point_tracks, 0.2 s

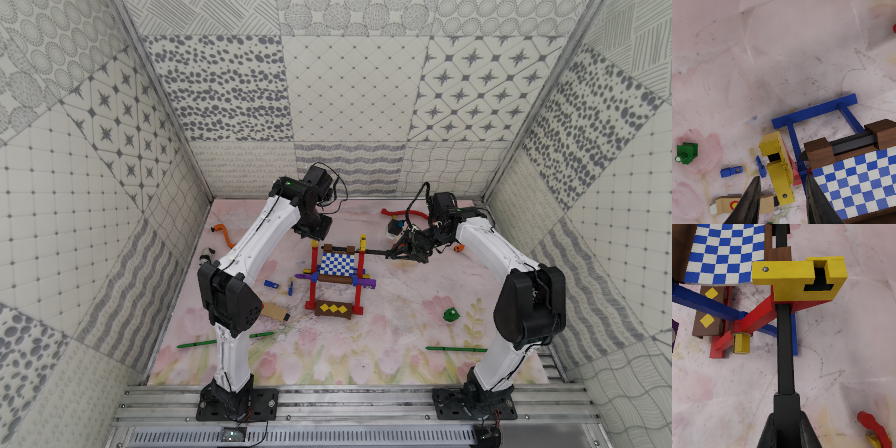R 176 88 856, -69 40 61, 11 -77 63, 16. L -60 27 831, 11 38 92, 91 33 -24, 33. Camera 881, 0 -64 -77
0: (431.0, 238.8, 0.784)
1: (395.2, 258.6, 0.845)
2: (395.0, 248.5, 0.867)
10: (306.9, 216.9, 0.721)
11: (323.6, 236.6, 0.825)
12: (307.3, 230.4, 0.838)

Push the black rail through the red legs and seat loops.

0: (431.0, 238.8, 0.784)
1: (395.1, 256.3, 0.850)
2: (395.0, 250.7, 0.863)
10: (308.4, 216.4, 0.715)
11: (323.6, 232.4, 0.825)
12: (305.4, 229.9, 0.831)
